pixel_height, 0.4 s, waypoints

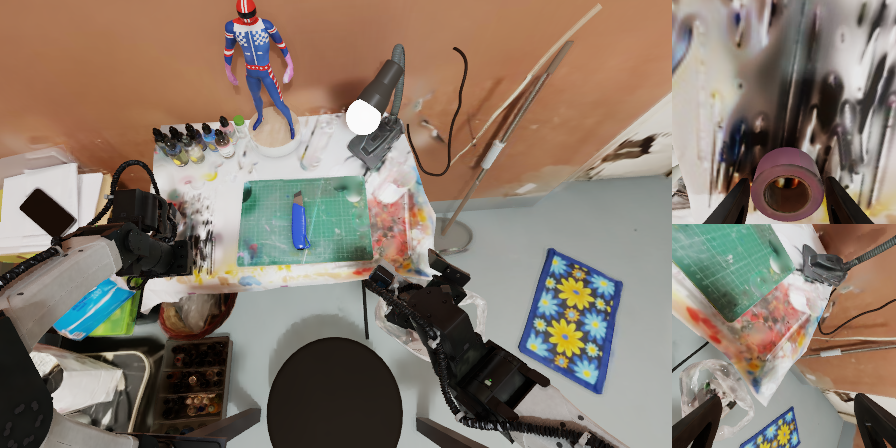R 143 583 162, -6 59 81, 53 -67 53, 93. L -337 697 215, -2 98 17, 100 0 10, 53. Camera 712, 0 91 41, 100 0 0

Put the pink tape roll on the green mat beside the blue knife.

R416274129500500500501 L179263023500500500479
